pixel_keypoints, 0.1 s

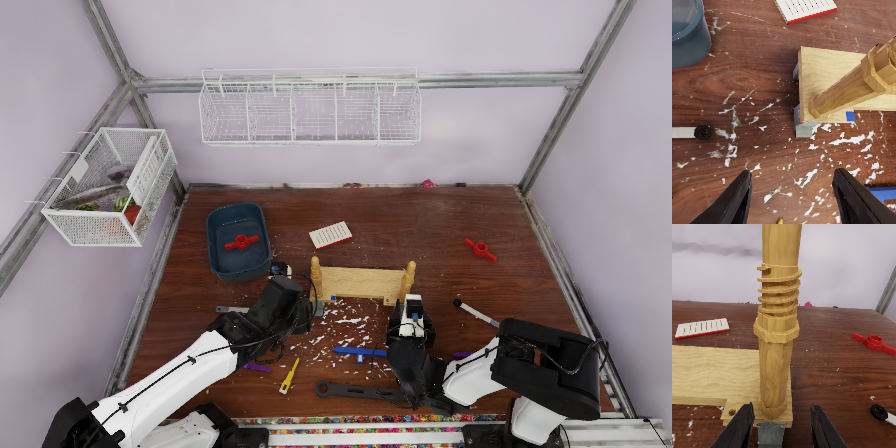R 168 189 854, 8 -69 71, 100 2 -10, 38. L -96 193 831, 20 0 98, 98 -7 -20, 60. Camera 886, 0 -63 -78

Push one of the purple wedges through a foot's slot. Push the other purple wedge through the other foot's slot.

R588704504576629507604633493 L428645511459647514422641502
